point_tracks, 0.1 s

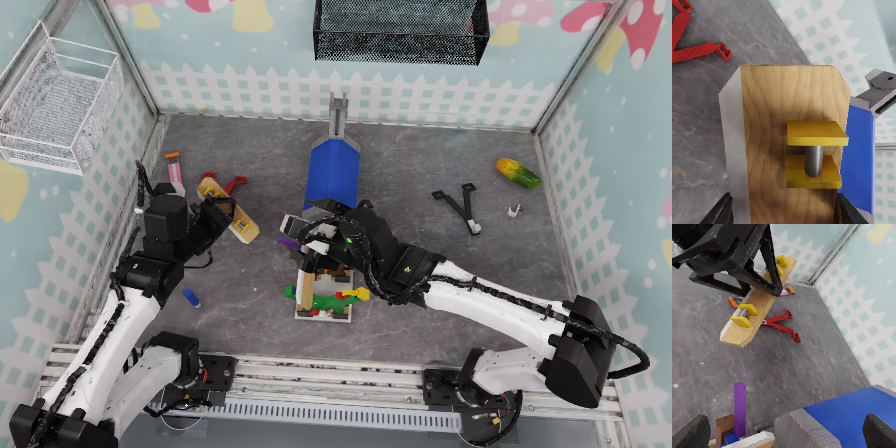R -61 6 783, -73 -31 61, 38 -92 -2, 90. L -234 -26 860, 29 -44 85, 63 -58 -52, 55. Camera 944, 1 -49 -87
0: (351.1, 249.4, 0.710)
1: (292.5, 253.9, 0.784)
2: (314.7, 200.2, 0.782)
10: (189.4, 238.8, 0.758)
11: (232.5, 200.3, 0.840)
12: (214.8, 221.9, 0.879)

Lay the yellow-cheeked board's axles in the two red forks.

0: (354.1, 232.4, 0.689)
1: (295.6, 234.1, 0.769)
2: (302.1, 178.6, 0.719)
10: (194.7, 225.0, 0.726)
11: (232.1, 179.2, 0.794)
12: (231.9, 191.7, 0.819)
